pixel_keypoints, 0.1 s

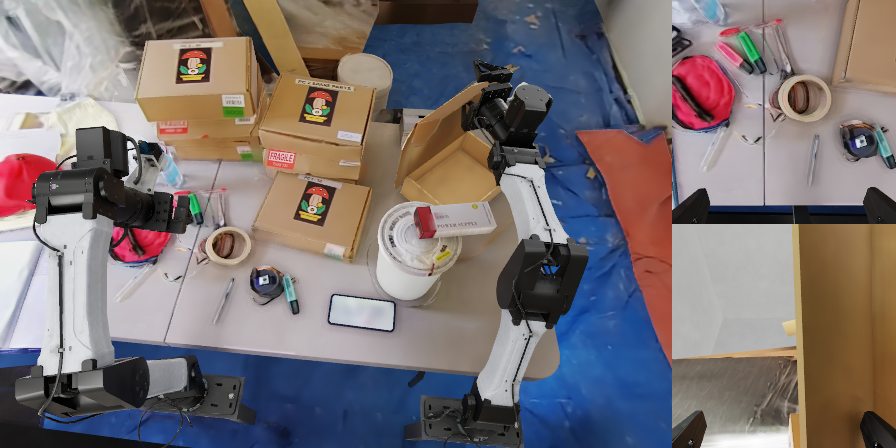R 302 -311 859, -26 -80 54, -1 56 83, 95. L -327 -16 730, 1 10 100, 99 10 -2, 95. Camera 916, 2 -51 -86

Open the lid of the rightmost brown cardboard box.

R662343494645253491629319493
